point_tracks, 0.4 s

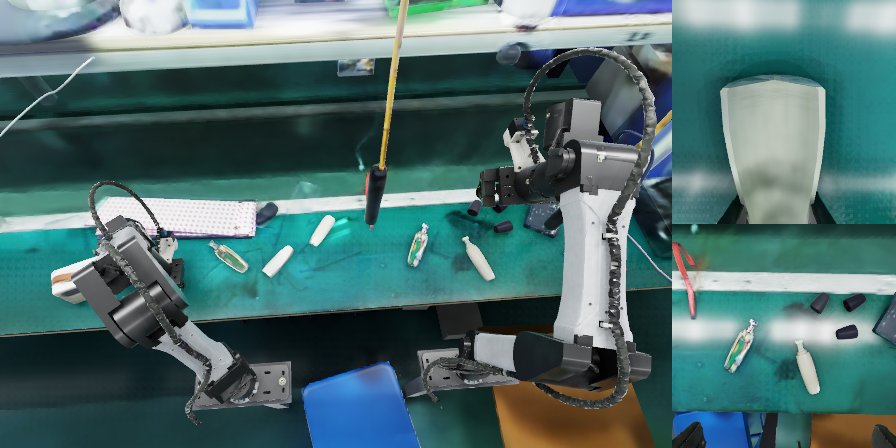R 320 -63 694, -2 3 100, 100 -8 3, 93. L -404 155 916, 1 49 87, 99 -9 4, 33. Camera 895, 0 -48 -88
0: (542.3, 181.3, 0.574)
1: (475.7, 192.9, 0.692)
2: (534.6, 188.4, 0.695)
10: (152.9, 267.3, 0.811)
11: (184.9, 284.9, 0.917)
12: (163.5, 286.9, 0.915)

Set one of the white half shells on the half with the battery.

0: (542.3, 181.3, 0.574)
1: (475.7, 192.9, 0.692)
2: (534.6, 188.5, 0.695)
10: (152.7, 267.0, 0.811)
11: (183.3, 284.7, 0.917)
12: (164.5, 286.5, 0.915)
